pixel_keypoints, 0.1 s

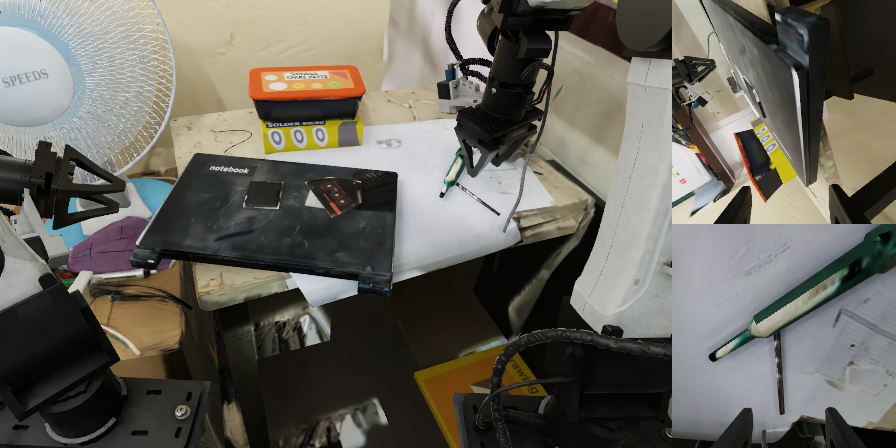R 220 -89 671, -1 69 72, 85 -38 37, 44. L -296 -37 600, 85 14 51, -50 51 70, 47. Camera 439, 3 -74 -67

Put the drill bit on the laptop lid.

R673318515636440499663422502 L168433500274480503282436497
